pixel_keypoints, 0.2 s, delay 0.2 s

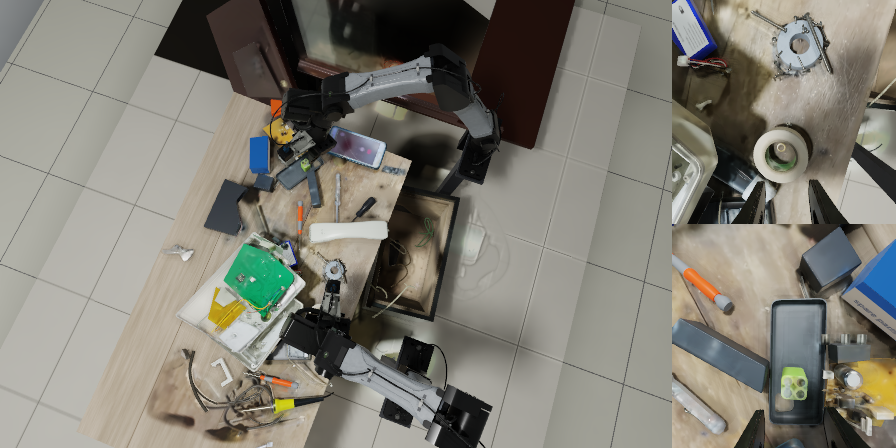R -78 -184 1142, -30 47 83, -67 -72 17, 39. L -26 224 1039, -5 -15 99, 99 14 7, 31. Camera 1153, -1 -23 -97

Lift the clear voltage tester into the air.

R505353491504412487487405477 L488674490510638481486626489
